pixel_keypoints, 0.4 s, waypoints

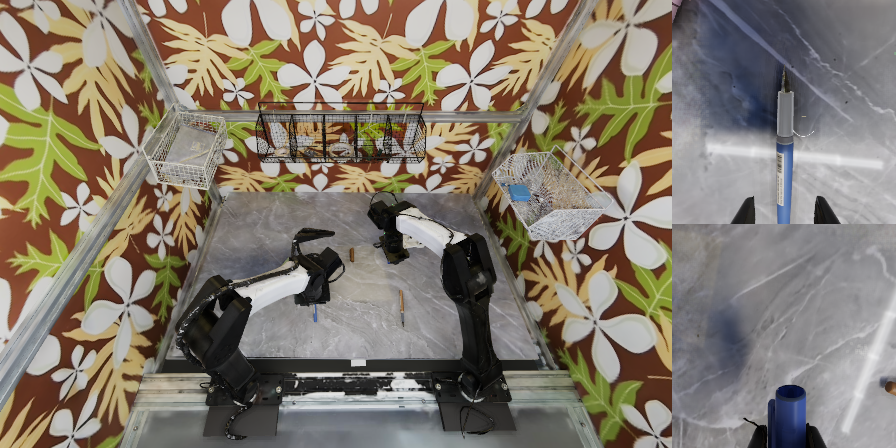R 201 122 945, 19 60 78, 26 73 -63, 16. L -72 235 870, -3 47 88, 99 -9 8, 29. Camera 884, 0 -63 -78

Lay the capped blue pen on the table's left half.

R557525500555552493561554509 L477605536487616532469620531
